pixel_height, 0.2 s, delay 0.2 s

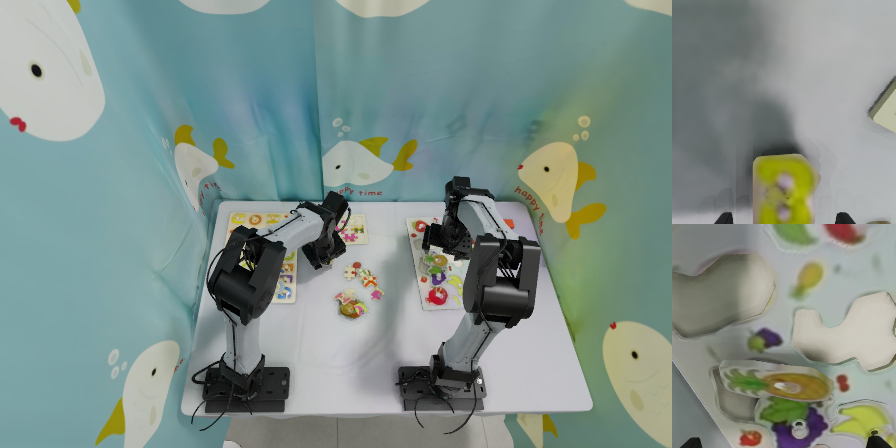R 285 862 433, 0 100 -2, 96 -1 -27, 76. L -26 898 433, 10 99 6, 85 -11 52, 50. Camera 930, 0 85 52, 100 0 0

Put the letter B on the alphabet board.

R442254068500500500499 L328262022497501502463
